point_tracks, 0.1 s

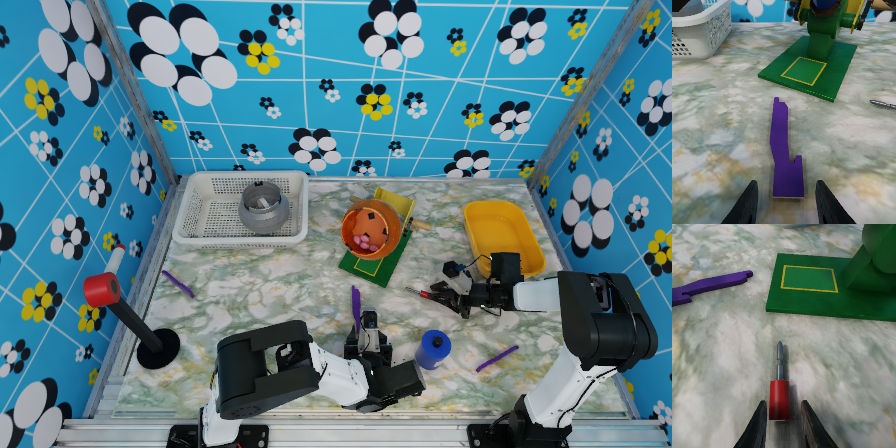R 249 175 955, -81 6 59, 37 -73 58, 26. L 64 246 872, -4 -46 89, 100 -1 4, 43. Camera 876, 2 -62 -78
0: (482.6, 295.2, 0.885)
1: (431.8, 300.3, 0.942)
2: (435.7, 285.2, 0.968)
10: (369.7, 371.5, 0.766)
11: (376.9, 329.5, 0.874)
12: (349.8, 330.2, 0.871)

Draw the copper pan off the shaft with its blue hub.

0: (491.8, 290.7, 0.862)
1: (438.8, 296.5, 0.917)
2: (442.4, 280.9, 0.944)
10: (369.6, 371.5, 0.766)
11: (377.1, 329.6, 0.874)
12: (349.5, 330.3, 0.871)
